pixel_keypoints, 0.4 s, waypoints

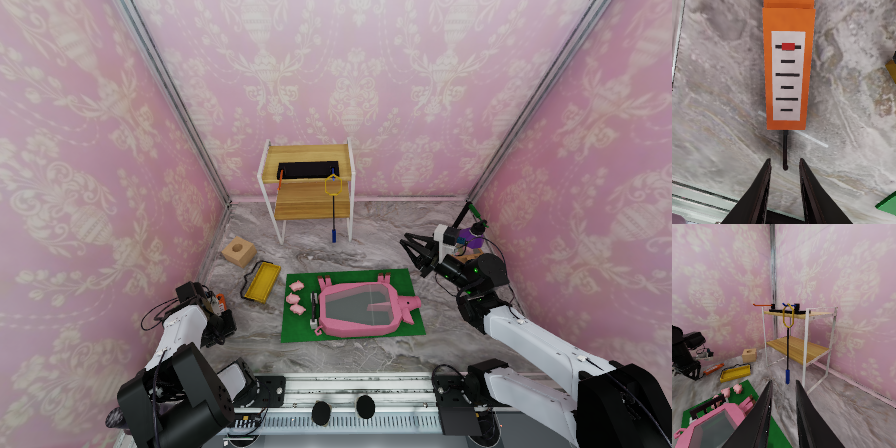R 190 44 618, -78 -55 30, 62 -60 51, 25. L -342 338 718, -4 57 82, 88 -37 30, 30. Camera 797, 0 -63 -77

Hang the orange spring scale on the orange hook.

R612565500566534497576516503 L369639469397647474374665465
